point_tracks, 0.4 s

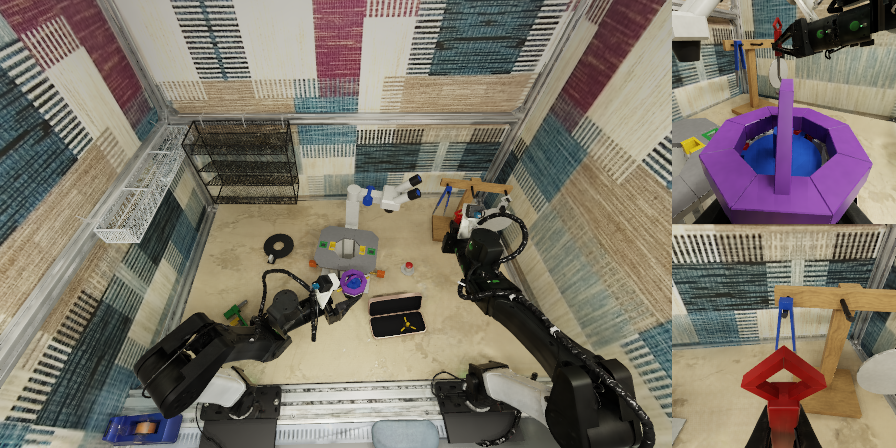R 342 3 811, 8 -60 80, 100 6 -5, 14. L 38 175 754, 89 -35 28, 45 69 -57, 56. Camera 884, -1 -63 -77
0: (468.2, 253.6, 0.715)
1: (449.7, 224.6, 0.811)
2: (461.7, 225.3, 0.810)
10: (308.8, 309.5, 0.720)
11: (357.4, 301.9, 0.733)
12: (343.6, 278.4, 0.776)

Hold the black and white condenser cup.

0: (473.1, 246.8, 0.754)
1: (459.3, 219.1, 0.848)
2: (466.2, 219.7, 0.846)
10: (308.8, 309.6, 0.720)
11: (356.7, 300.8, 0.734)
12: (344.1, 279.4, 0.774)
